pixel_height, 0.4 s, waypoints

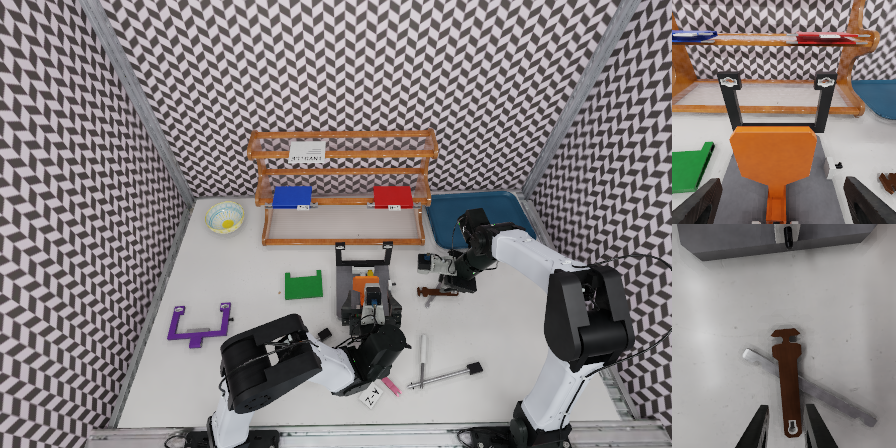R 263 816 460, -32 94 8, 13 -4 99, 26. L 63 770 406, 0 16 99, 100 -1 0, 89. Camera 875, -2 77 64, 100 2 0

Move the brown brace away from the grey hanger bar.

R450285054494493491499 L367300106499499501501
